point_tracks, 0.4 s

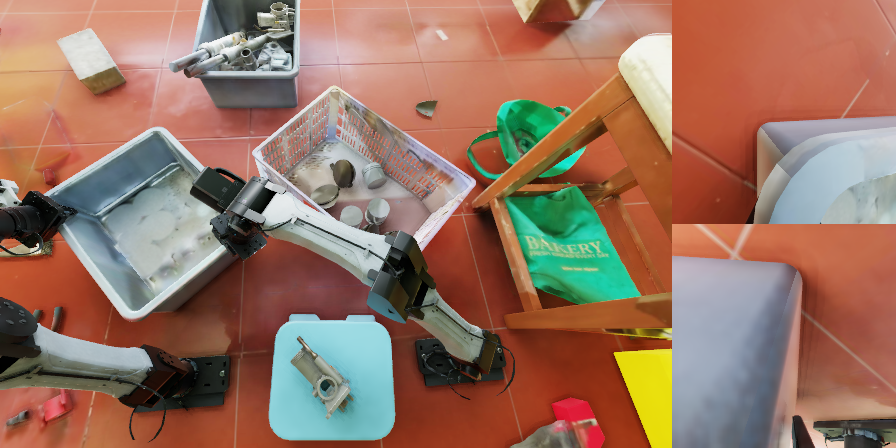R -236 52 630, -50 41 77, 65 76 1, 15. L -611 -22 643, -6 -15 99, 65 -75 -8, 16. Camera 709, 4 -37 -93
0: (244.2, 225.4, 0.538)
1: (225.8, 241.1, 0.630)
2: (236.1, 253.1, 0.630)
10: (12.9, 222.2, 0.525)
11: (73.8, 208.7, 0.642)
12: (64.8, 220.5, 0.644)

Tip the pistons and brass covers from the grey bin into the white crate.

0: (244.1, 224.7, 0.538)
1: (216.2, 229.8, 0.629)
2: (245.2, 264.1, 0.630)
10: (14.5, 222.0, 0.527)
11: (83.2, 198.6, 0.642)
12: (57.3, 231.6, 0.648)
